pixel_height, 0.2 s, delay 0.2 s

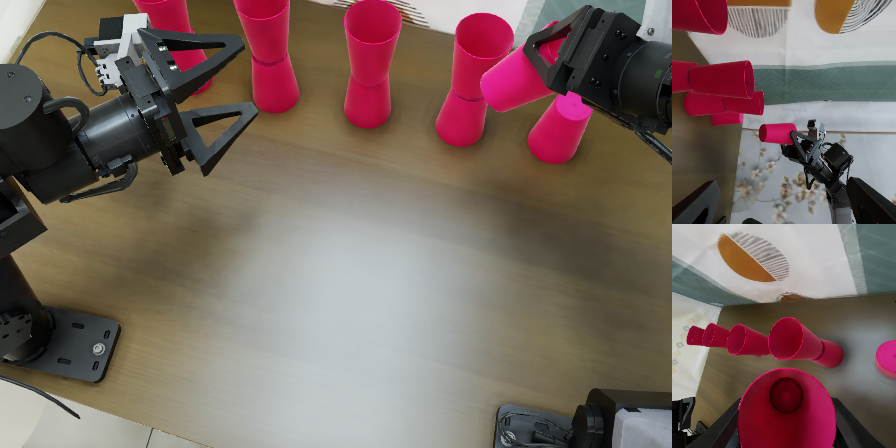R 199 470 368, -39 61 69, 82 57 -3, 61. L -95 477 349, 87 1 50, 1 -100 2, 91. Camera 705, -1 92 40, 100 1 0

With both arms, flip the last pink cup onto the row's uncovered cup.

R601059212496499458498 L236083224499501501501
